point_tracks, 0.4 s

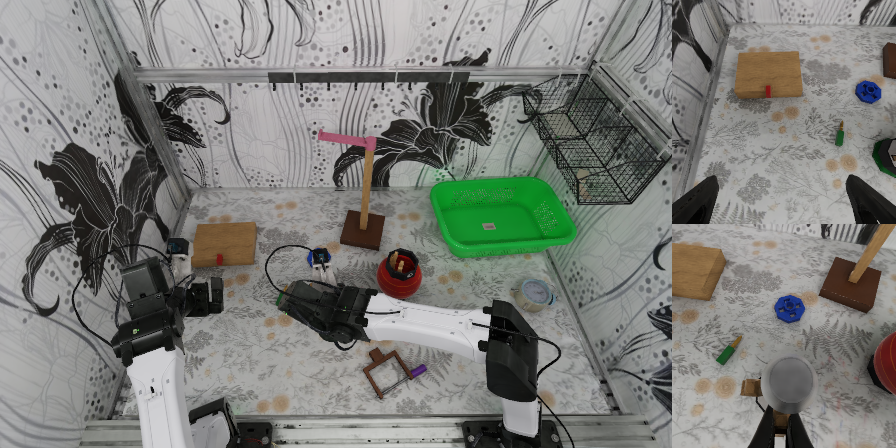R -28 152 838, -12 -15 98, 99 -13 10, 10. L -289 128 771, 0 -15 99, 100 -1 0, 91. Camera 919, 0 -63 -78
0: (328.8, 311.6, 0.721)
1: (316.9, 292.2, 0.837)
2: (329.9, 290.2, 0.840)
10: (171.6, 307.2, 0.652)
11: (223.5, 285.6, 0.771)
12: (170.2, 285.9, 0.771)

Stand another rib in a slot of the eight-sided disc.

0: (328.2, 312.8, 0.720)
1: (315.0, 291.8, 0.836)
2: (333.8, 289.6, 0.839)
10: (171.5, 307.2, 0.652)
11: (223.3, 285.6, 0.771)
12: (170.1, 285.9, 0.771)
